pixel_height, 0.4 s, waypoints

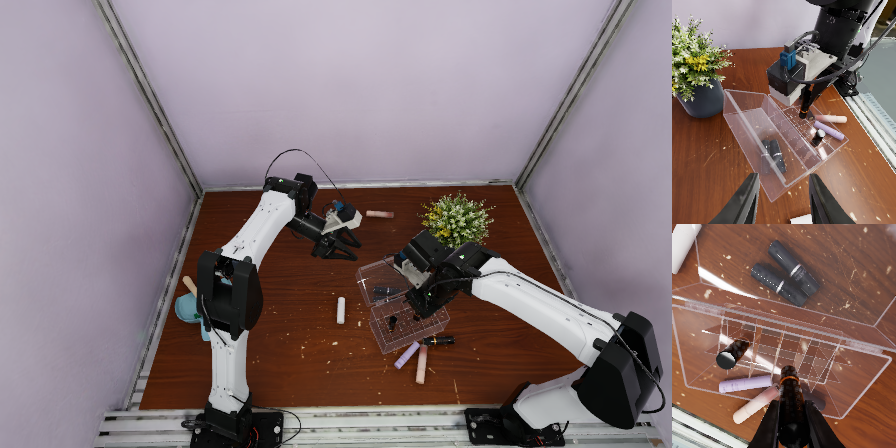R 179 744 351, -13 98 16, 82 1 58, 18. L 28 657 447, 85 45 -28, -27 -9 -96, 37. Camera 868, -2 78 63, 100 2 0

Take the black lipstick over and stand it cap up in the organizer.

R417305112502500502482 L355251211499500500501
